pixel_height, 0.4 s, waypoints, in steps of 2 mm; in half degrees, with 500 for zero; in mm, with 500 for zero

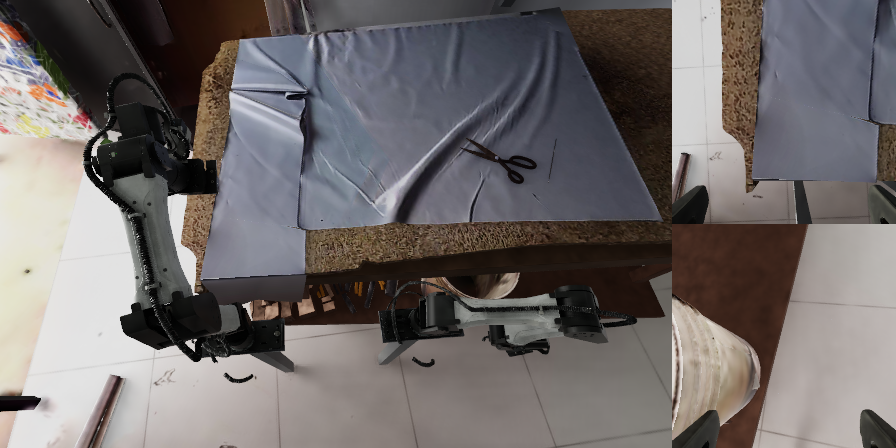R 559 1122 204, 55 79 27, 25 15 -96, 83. L -316 602 419, -5 89 45, 100 1 7, 94. Camera 1539, -1 88 47, 100 1 0

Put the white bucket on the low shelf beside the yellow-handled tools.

R519331215500502498501 L193183469
